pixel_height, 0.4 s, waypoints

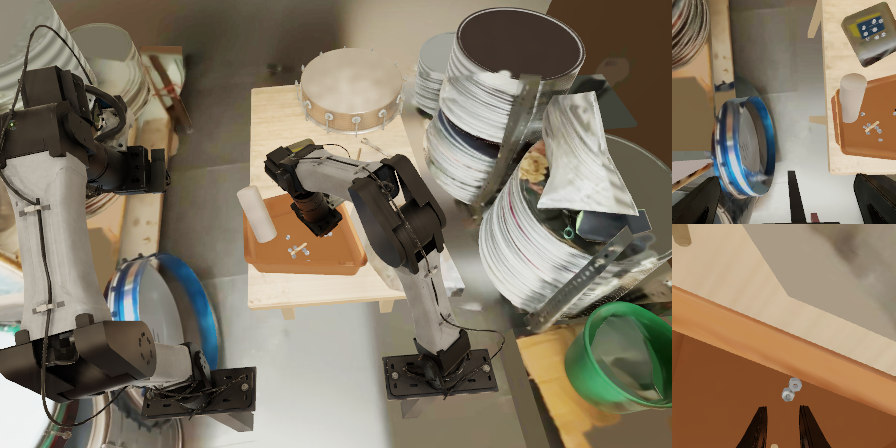R -39 794 506, 17 98 14, 66 0 -76, 23. L -335 527 428, -2 88 47, 100 -2 8, 92. Camera 833, -1 84 54, 100 1 0

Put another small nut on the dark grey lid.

R324236012499521499501 L138181306500500500500
